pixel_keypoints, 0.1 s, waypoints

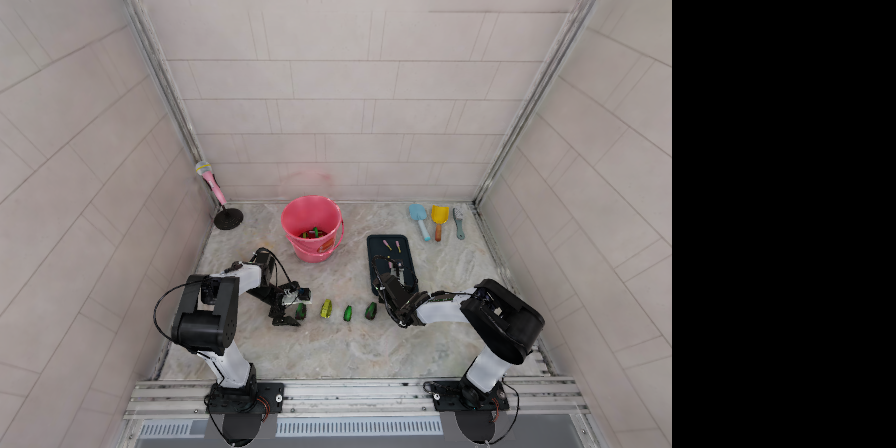R 195 213 963, 7 -15 99, -100 -7 6, 27. L -120 281 896, 63 56 53, 12 -75 65, 88. Camera 892, 0 -65 -76

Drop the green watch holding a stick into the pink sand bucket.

R560612500559592501552591499 L436604500466609493461648508
